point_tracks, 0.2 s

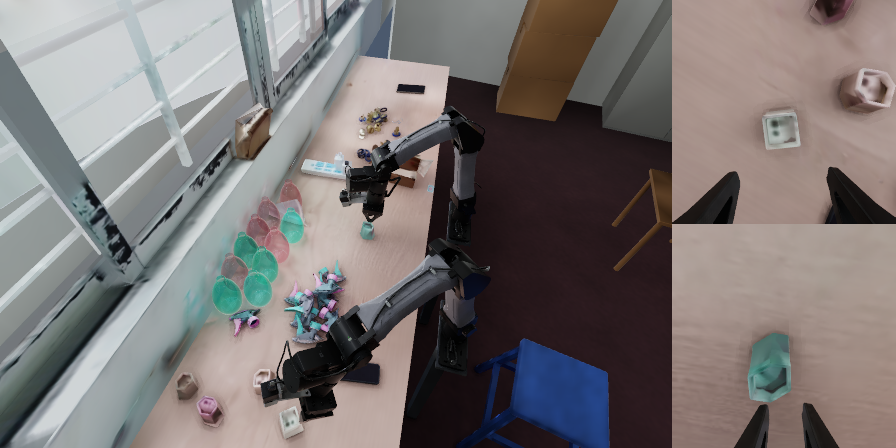R 118 -27 1210, -8 61 79, 15 -77 62, 26. L -78 386 757, -45 72 53, -30 -68 67, 67. Camera 949, 0 -69 -73
0: (376.2, 192.6, 1.115)
1: (369.7, 221.4, 1.196)
2: (370.9, 211.3, 1.224)
10: (323.7, 375.6, 0.693)
11: (295.4, 383.0, 0.786)
12: (304.7, 424.0, 0.728)

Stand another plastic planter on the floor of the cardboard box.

0: (376.1, 192.2, 1.117)
1: (369.1, 220.5, 1.199)
2: (370.3, 210.2, 1.227)
10: (322.7, 377.7, 0.695)
11: (293.5, 383.8, 0.787)
12: (302.9, 425.4, 0.730)
